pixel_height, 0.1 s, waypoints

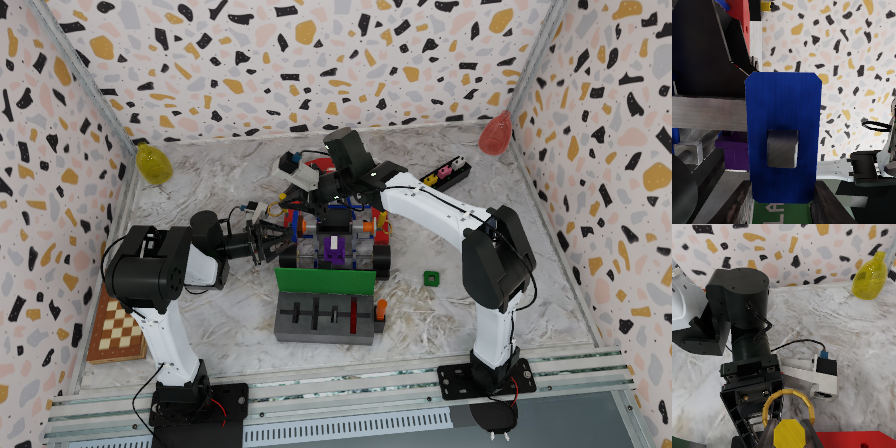R -119 690 500, -89 45 2, 3 1 100, 14. L -121 796 473, 98 3 19, 2 -100 5, 36. Camera 910, -1 84 54, 100 2 0

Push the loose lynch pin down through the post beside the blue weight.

R285205194500503497486 L289238114500500500490
